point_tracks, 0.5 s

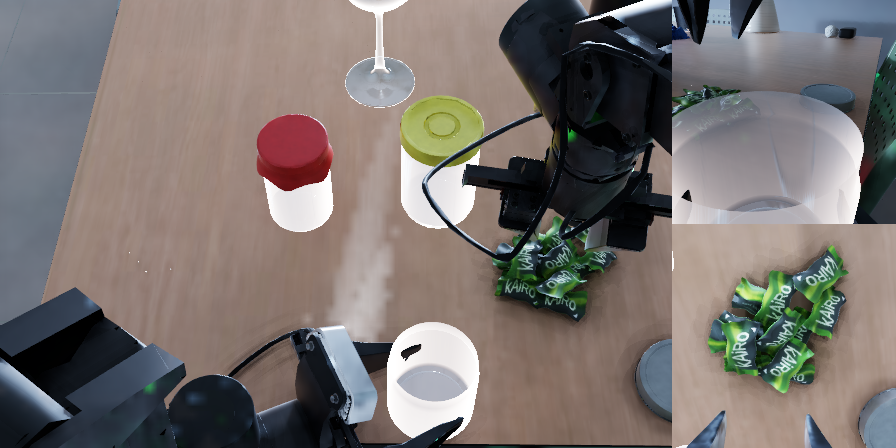R 185 10 728, 9 42 90, 97 18 -18, 38. L 73 133 726, 92 -33 22, 39 74 -55, 69. Camera 705, -5 -58 -81
0: (588.4, 165.7, 0.620)
1: (528.0, 230.0, 0.733)
2: (600.4, 242.7, 0.723)
10: (287.7, 444.3, 0.700)
11: (450.8, 436.0, 0.702)
12: (401.8, 343.4, 0.751)

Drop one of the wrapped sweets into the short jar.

0: (581.5, 162.4, 0.620)
1: (523.8, 223.9, 0.734)
2: (593.0, 236.2, 0.725)
10: (287.7, 444.3, 0.700)
11: (439.0, 413.7, 0.713)
12: (412.5, 363.6, 0.739)
